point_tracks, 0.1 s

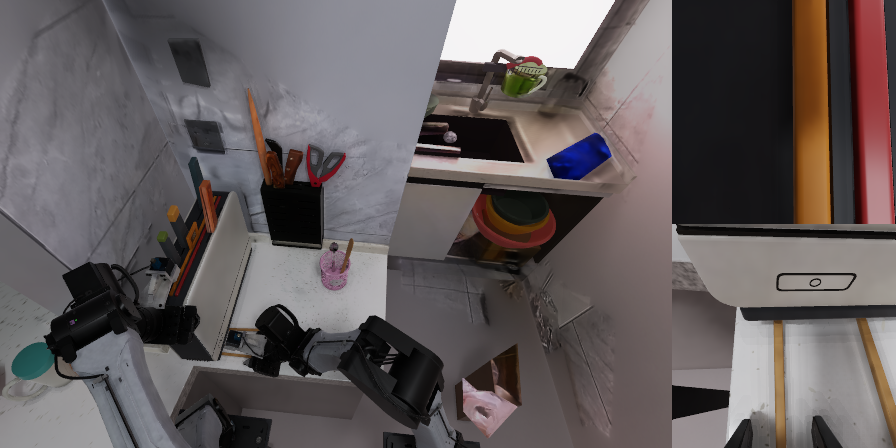R -215 329 800, -74 36 57, 10 -78 61, 37. L -321 192 639, 2 22 97, 100 5 -3, 80. Camera 851, 3 -62 -78
0: (280.5, 348.7, 0.731)
1: (247.1, 367.2, 0.782)
2: (253.1, 343.5, 0.818)
10: (138.5, 325.1, 0.522)
11: (200.4, 321.5, 0.637)
12: (151.2, 318.5, 0.640)

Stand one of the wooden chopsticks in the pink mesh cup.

0: (282.0, 350.7, 0.734)
1: (249.5, 369.6, 0.786)
2: (255.4, 346.0, 0.822)
10: (133.9, 313.7, 0.507)
11: (187.6, 303.3, 0.626)
12: (158.1, 300.3, 0.627)
